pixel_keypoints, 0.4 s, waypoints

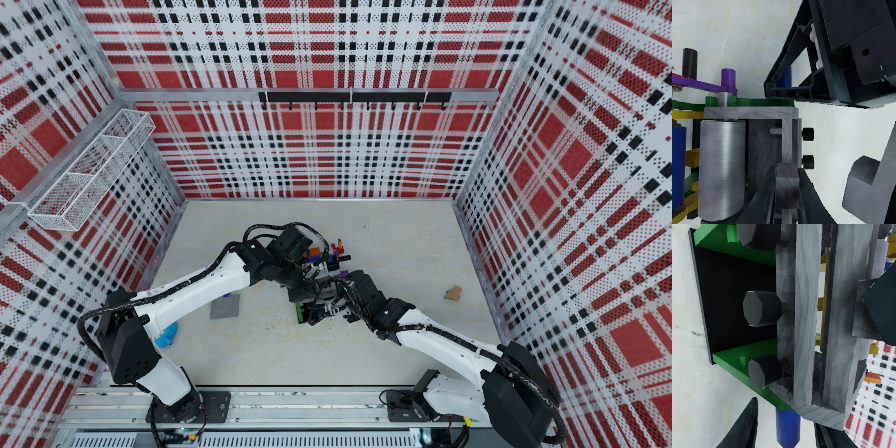R 21 196 830, -37 -4 93, -18 -98 -12, 40. L -53 174 782, 49 46 74, 24 74 -62, 14. Camera 879, 0 -65 -76

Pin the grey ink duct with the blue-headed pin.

R528620503512618505508584504 L454575502483611494478583511
